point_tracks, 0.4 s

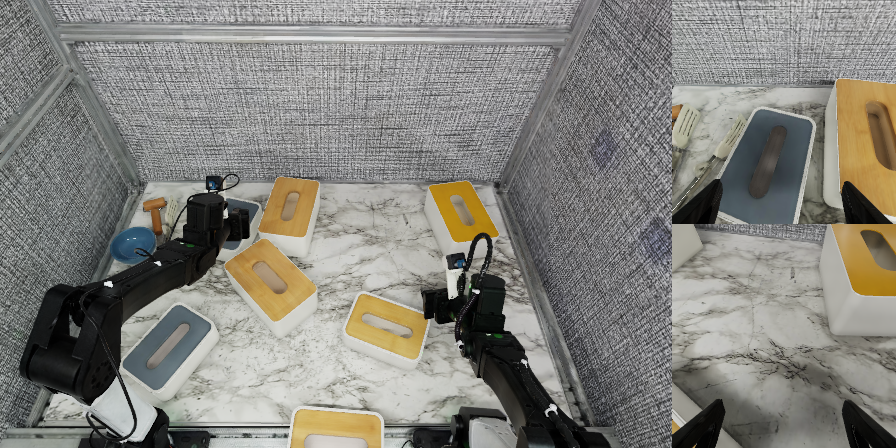R 244 148 886, -16 -27 95, 98 -14 12, 87. L -265 -25 935, -4 -38 92, 100 0 4, 84. Camera 881, 1 -63 -77
0: (467.5, 314.6, 0.772)
1: (420.0, 292.6, 0.880)
2: (464.3, 284.9, 0.893)
10: (213.5, 233.9, 0.824)
11: (247.9, 213.9, 0.937)
12: (204.4, 213.7, 0.933)

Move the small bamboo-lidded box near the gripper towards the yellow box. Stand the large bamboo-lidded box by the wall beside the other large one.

0: (465.9, 315.5, 0.751)
1: (412.1, 306.8, 0.851)
2: (451.1, 289.5, 0.878)
10: (236.2, 207.6, 0.841)
11: (270.7, 205.0, 0.958)
12: (231.2, 201.8, 0.961)
